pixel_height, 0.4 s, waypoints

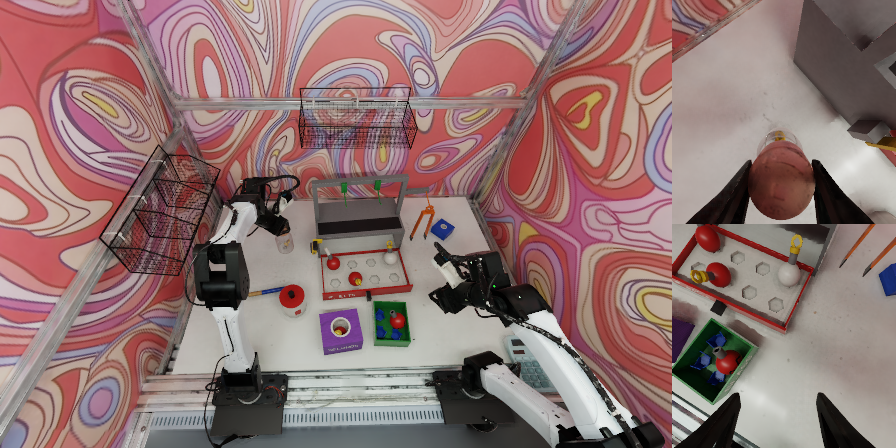R 293 716 353, -28 83 49, 86 -1 51, 64. L -199 758 625, 30 87 40, 81 -1 -59, 51. Camera 891, 0 77 64, 100 1 0

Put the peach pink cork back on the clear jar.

R441291175500500500501 L283227117499499501499
